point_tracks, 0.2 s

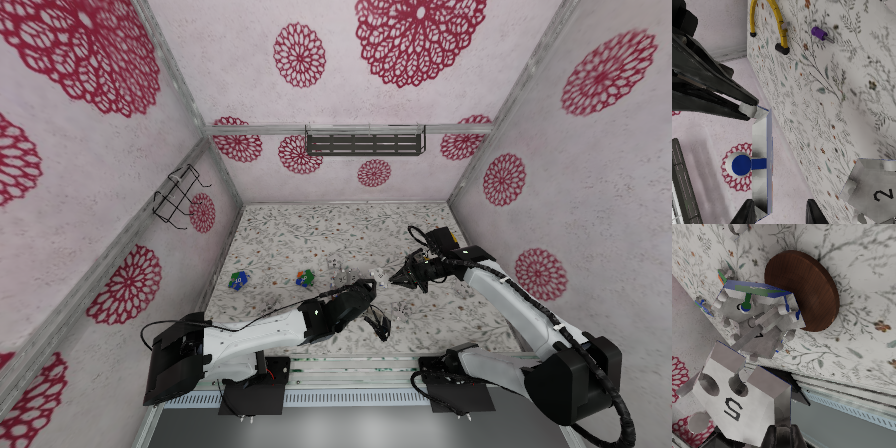R 184 180 654, -73 40 56, 57 81 16, 8. L 108 190 635, 60 -23 77, -43 71 55, 29. Camera 799, 0 -64 -77
0: (430.4, 269.9, 0.587)
1: (391.2, 276.8, 0.651)
2: (395.8, 283.5, 0.656)
10: (349.4, 305.8, 0.544)
11: (366.5, 289.2, 0.649)
12: (374.8, 280.6, 0.622)

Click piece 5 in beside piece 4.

0: (430.6, 269.8, 0.587)
1: (392.0, 277.6, 0.652)
2: (395.2, 282.3, 0.655)
10: (352.8, 301.4, 0.547)
11: (370.0, 285.7, 0.651)
12: (378.2, 276.8, 0.623)
